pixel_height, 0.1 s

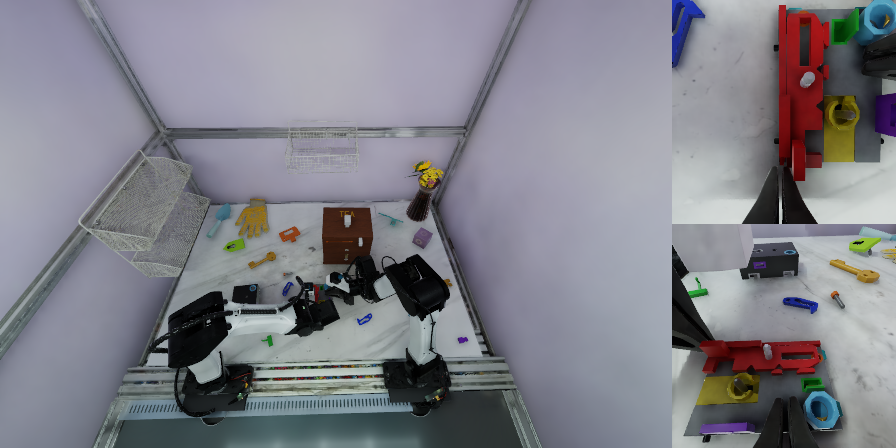R -26 880 376, -91 42 0, 0 0 100, 3. L -93 876 287, -5 91 41, 100 3 4, 2. Camera 904, 0 78 63, 100 0 0

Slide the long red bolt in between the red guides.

R331299000491502492499 L312315032500501496499
